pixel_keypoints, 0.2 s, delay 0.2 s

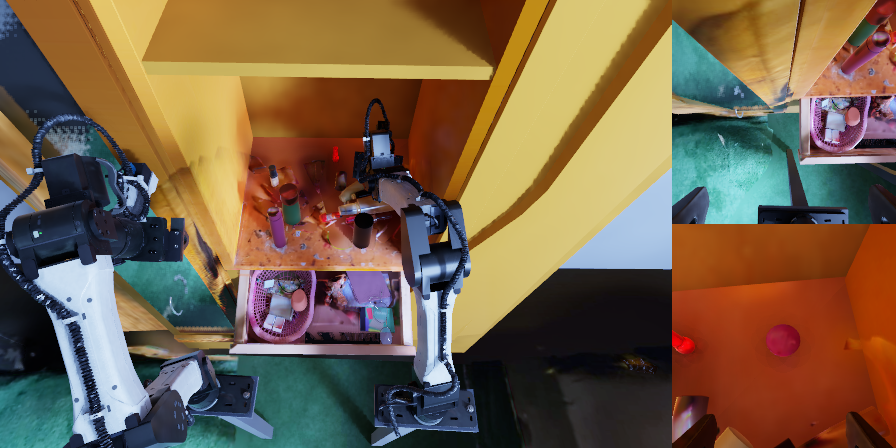R 110 -163 1045, 7 -31 95, 99 10 -4, 75. L -306 25 662, 1 5 100, 100 3 -1, 94. Camera 895, 2 -54 -84

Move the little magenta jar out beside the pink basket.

R542415523524399518556403519
